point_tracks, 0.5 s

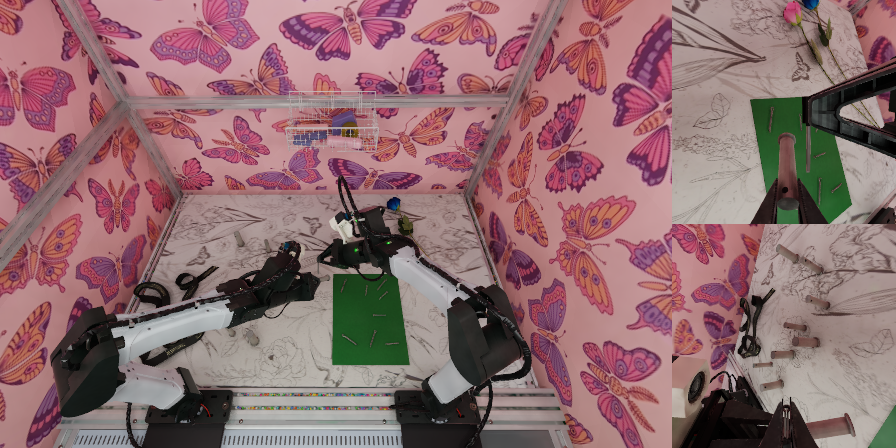R -39 94 813, -82 21 53, 57 25 78, 5. L -55 154 810, 55 -2 84, 82 -17 -54, 13. Camera 882, -1 -63 -78
0: (360.1, 252.1, 0.749)
1: (318.5, 258.4, 0.804)
2: (324.1, 259.9, 0.823)
10: (284.0, 290.9, 0.709)
11: (320.1, 281.4, 0.800)
12: (310.2, 282.3, 0.819)

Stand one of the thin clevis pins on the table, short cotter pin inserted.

0: (355.9, 257.0, 0.754)
1: (315.3, 263.5, 0.810)
2: (319.9, 264.5, 0.826)
10: (283.9, 290.9, 0.709)
11: (318.1, 281.6, 0.804)
12: (312.2, 282.1, 0.815)
